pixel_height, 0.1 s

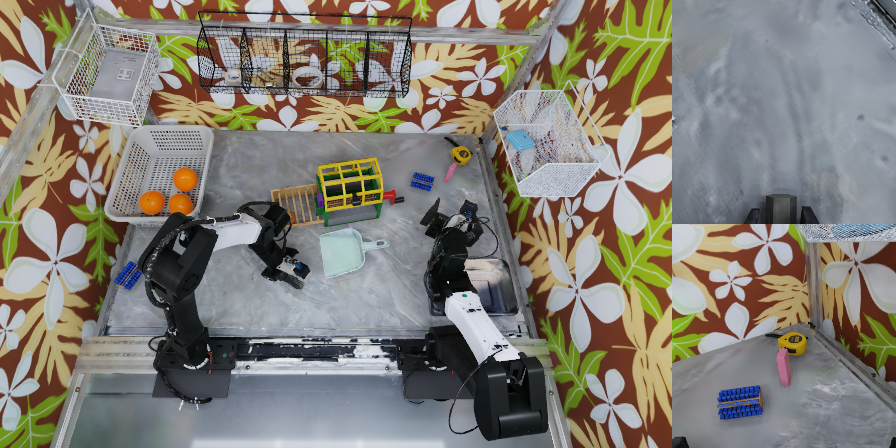R 319 779 483, 36 13 92, 92 13 -38, 92. L -88 962 353, 53 76 -37, -58 1 -82, 17. Camera 981, 2 87 49, 100 -2 0

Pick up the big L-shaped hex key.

R455210203 L297283018501500502515
